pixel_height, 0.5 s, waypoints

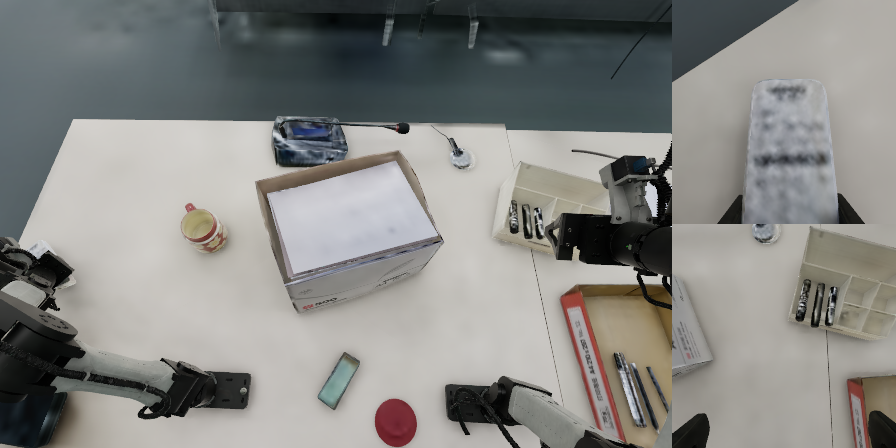R 390 507 196, 3 87 49, 100 -1 -5, 94. L -684 793 219, -48 72 50, 70 -3 71, 47. Camera 835, 0 92 38, 100 0 0

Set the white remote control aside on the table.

R582233328 L057272016498497501496
